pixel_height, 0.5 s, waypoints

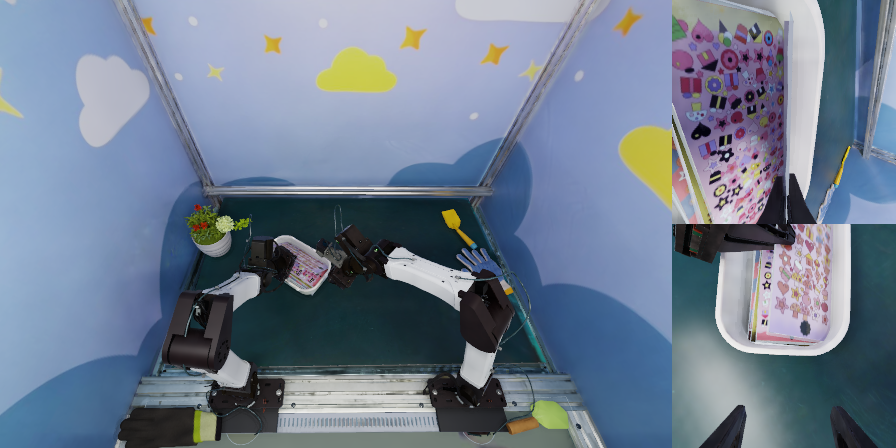R 6 761 430, -44 85 28, 53 0 85, 60. L -139 809 512, 41 64 65, 36 -77 53, 3. Camera 893, 1 77 64, 100 -1 0

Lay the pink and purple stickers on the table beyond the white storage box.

R336272132500500500501 L293253128501500497497
